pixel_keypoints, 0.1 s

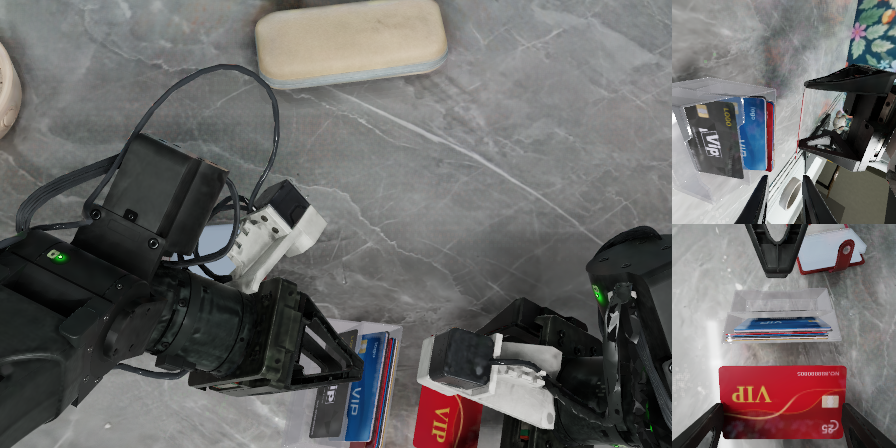R 101 131 670, -66 14 74, 20 -92 35, 84. L -1 104 645, 79 35 50, 59 -21 -78, 25. Camera 752, 0 -35 -94

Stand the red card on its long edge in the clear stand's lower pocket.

R776766504615857494634664491 L372642494537709492500718493
